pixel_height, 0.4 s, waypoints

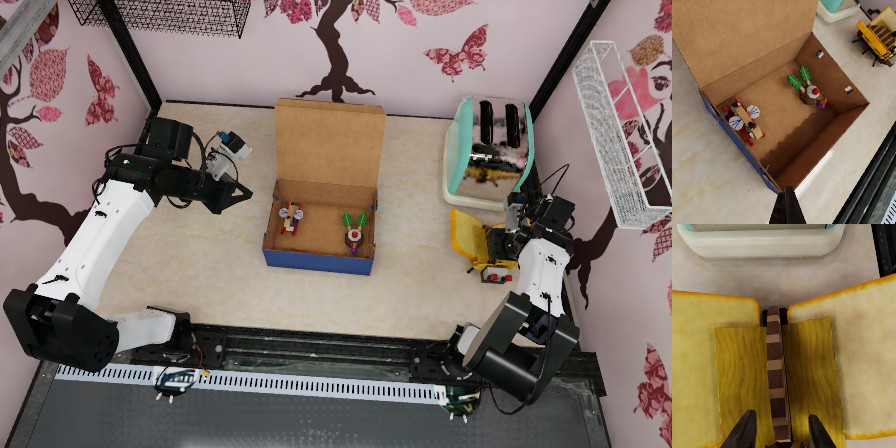R 398 816 421, 4 87 50, 100 -1 -7, 32. L -172 675 455, 67 69 28, 62 -31 -72, 0. Camera 915, 2 87 50, 100 -2 0

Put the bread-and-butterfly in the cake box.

R495243073500500500501
